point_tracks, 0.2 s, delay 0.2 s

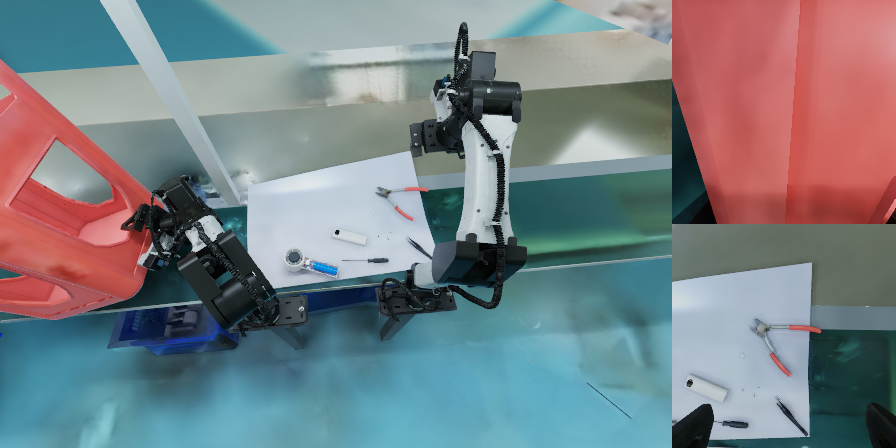R 224 -179 694, -5 1 100, 99 -10 5, 94. L -486 26 754, -94 25 24, -33 -49 -81, 81. Camera 1510, -2 -47 -88
0: (457.2, 128.8, 0.574)
1: (409.2, 147.9, 0.691)
2: (458.0, 143.5, 0.697)
10: (180.4, 222.6, 0.726)
11: (122.7, 224.6, 0.714)
12: (157.3, 243.4, 0.795)

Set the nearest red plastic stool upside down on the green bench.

0: (457.3, 128.8, 0.574)
1: (409.3, 147.9, 0.691)
2: (458.0, 143.5, 0.696)
10: (168.9, 217.4, 0.724)
11: (117.8, 219.3, 0.726)
12: (138.8, 230.0, 0.778)
